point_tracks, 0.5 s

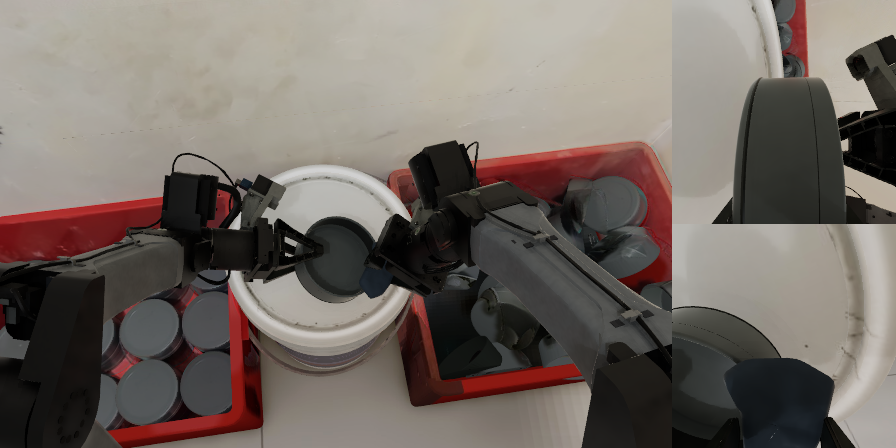R 69 65 685, -43 33 84, 82 54 20, 47. L -37 45 691, 93 8 35, 35 -36 -86, 43. Camera 718, 0 -44 -90
0: (433.3, 245.3, 0.583)
1: (365.1, 257.1, 0.678)
2: (401.8, 281.1, 0.691)
10: (227.2, 249.7, 0.649)
11: (317.4, 247.7, 0.663)
12: (304.1, 261.0, 0.718)

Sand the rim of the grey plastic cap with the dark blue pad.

0: (399.4, 175.2, 0.600)
1: (351.0, 220.4, 0.689)
2: (364.1, 218.0, 0.701)
10: (227.7, 250.2, 0.646)
11: (314.1, 253.9, 0.675)
12: (310.2, 258.1, 0.693)
